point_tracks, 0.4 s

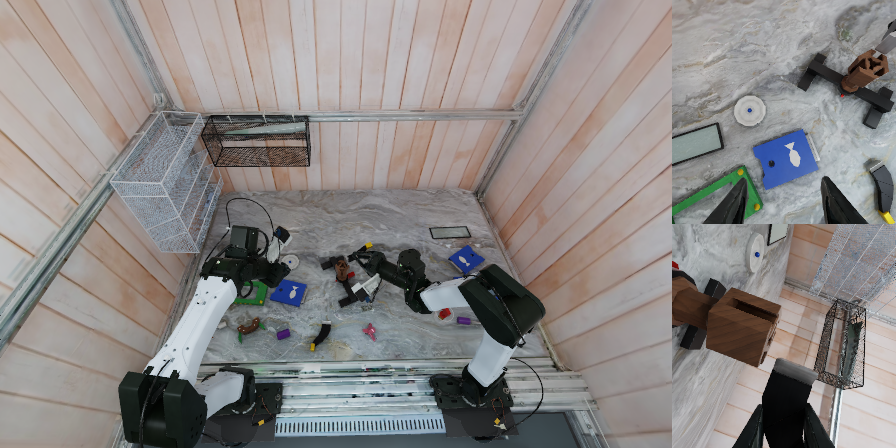R 67 103 883, -80 -34 50, -32 -46 -83, 27. L -160 122 805, 34 11 93, 83 43 -35, 52. Camera 880, 0 -63 -78
0: (391.5, 273.0, 0.823)
1: (359.1, 259.4, 0.902)
2: (355.3, 253.9, 0.863)
10: (254.4, 268.3, 0.693)
11: (289.7, 272.9, 0.793)
12: (270.5, 260.7, 0.818)

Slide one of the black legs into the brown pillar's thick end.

0: (391.2, 274.4, 0.828)
1: (358.4, 260.3, 0.902)
2: (355.8, 256.6, 0.876)
10: (254.4, 268.3, 0.693)
11: (289.6, 272.8, 0.793)
12: (270.6, 260.7, 0.818)
